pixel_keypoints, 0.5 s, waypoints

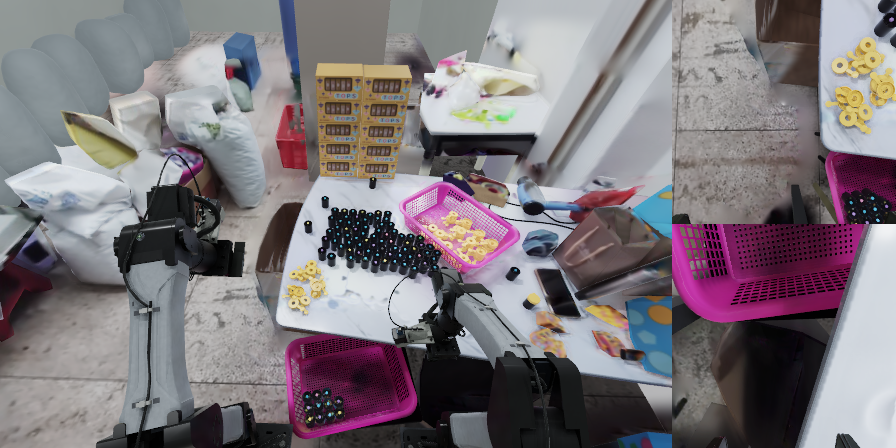R 238 317 778, -10 70 70, -5 -71 70, 52. L -246 80 646, 1 22 98, 100 2 -1, 92. Camera 846, 0 -68 -74

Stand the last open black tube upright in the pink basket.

R688625510664679514666637515 L358546500411557500358555500
